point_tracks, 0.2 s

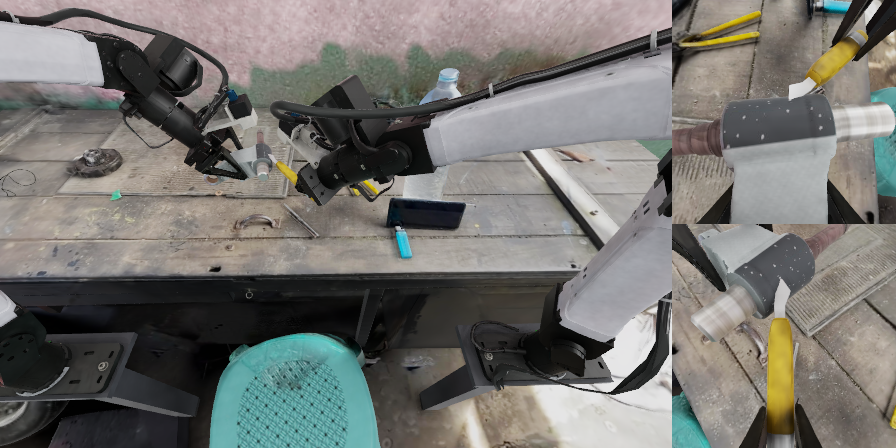R -61 -76 518, -60 8 80, 58 -64 50, 17. L -188 -116 544, 63 46 63, 11 74 -66, 52. Camera 502, 2 -64 -77
0: (343.1, 168.7, 0.423)
1: (297.5, 189.5, 0.509)
2: (309.9, 178.6, 0.528)
10: (182.7, 123.9, 0.469)
11: (239.4, 177.1, 0.521)
12: (243.7, 155.3, 0.568)

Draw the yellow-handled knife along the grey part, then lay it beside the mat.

0: (345.4, 180.3, 0.422)
1: (301.5, 201.8, 0.509)
2: (307.7, 195.3, 0.520)
10: (180.1, 120.6, 0.463)
11: (240.1, 167.0, 0.528)
12: (241.9, 157.2, 0.548)
